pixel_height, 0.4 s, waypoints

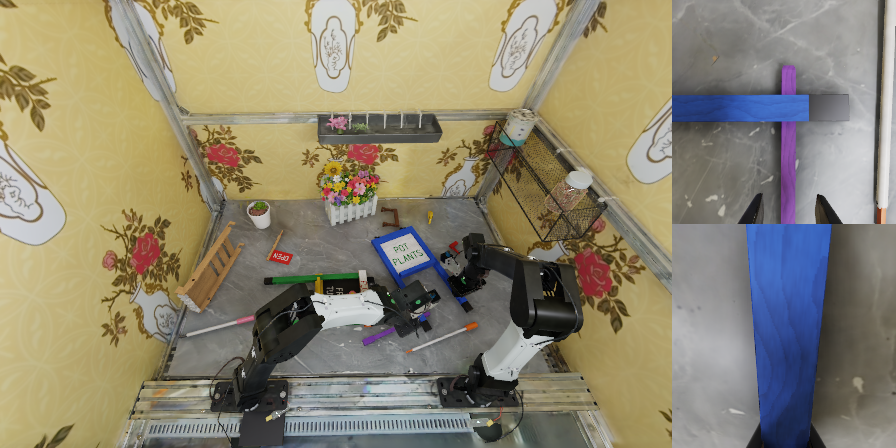R 397 871 436, -2 100 4, 92 0 39, 20. L 204 823 328, 42 88 23, 38 5 -92, 31. Camera 889, -1 76 65, 100 1 0

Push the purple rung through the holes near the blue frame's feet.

R458292018498500501480 L390325083507500486506
